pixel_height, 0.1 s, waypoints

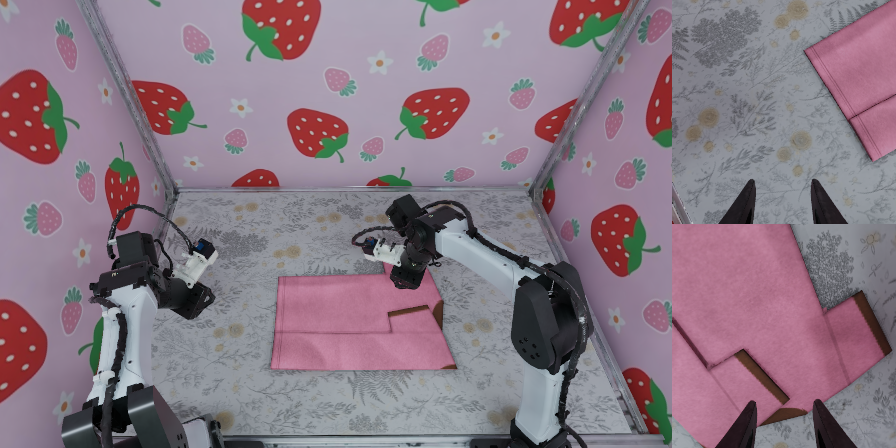R 156 796 487, -12 98 14, 41 -9 91, 39. L -282 736 408, 25 86 44, 87 0 -49, 39. Camera 909, 0 77 63, 100 0 0

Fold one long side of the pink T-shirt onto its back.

R381265091491451499500 L204290183508513496501
